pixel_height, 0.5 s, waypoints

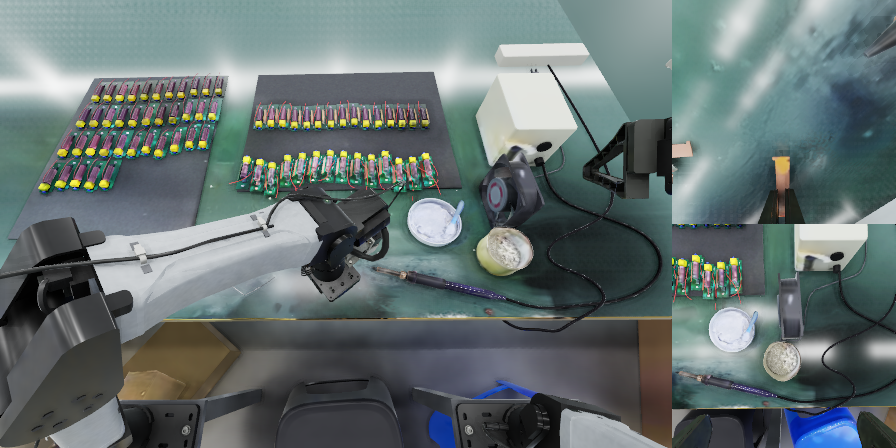R 324 269 195, 0 89 47, 100 0 0, 92. L -25 555 155, 0 100 0, 61 0 -79, 6. Camera 573, -2 90 44, 100 2 0

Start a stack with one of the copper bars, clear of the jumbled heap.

R638170305 L330280016500500500516
